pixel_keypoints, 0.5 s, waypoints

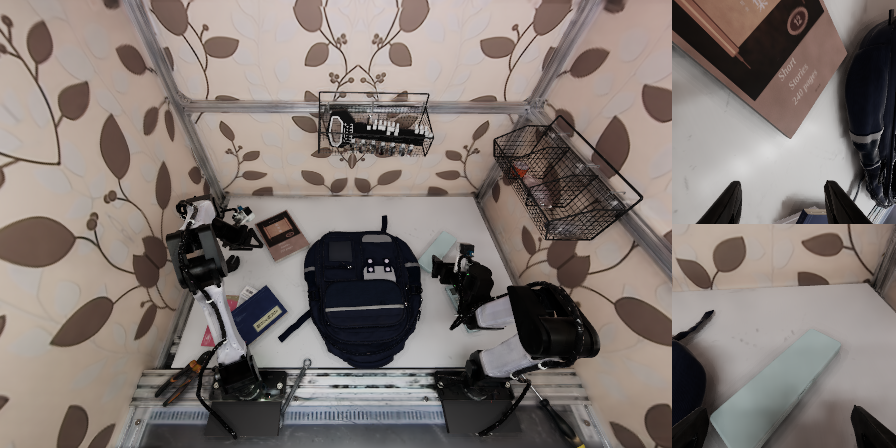R 376 115 922, -1 -54 84, 100 4 4, 93. L -282 77 962, 60 44 66, 79 -19 -59, 53. Camera 880, 0 -64 -77

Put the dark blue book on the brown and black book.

R626591500 L397544477426585429422578446
